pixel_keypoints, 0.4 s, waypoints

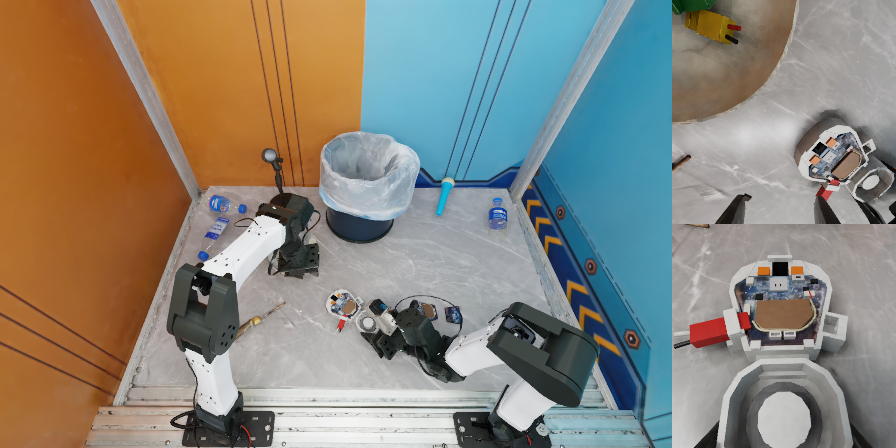R 97 274 898, -61 -5 79, 66 -59 47, 62. L -72 133 892, 25 59 77, 97 -17 -18, 40. Camera 882, -1 -63 -77

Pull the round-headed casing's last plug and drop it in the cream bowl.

R575682506536673522546655499 L475586461509626429487623460
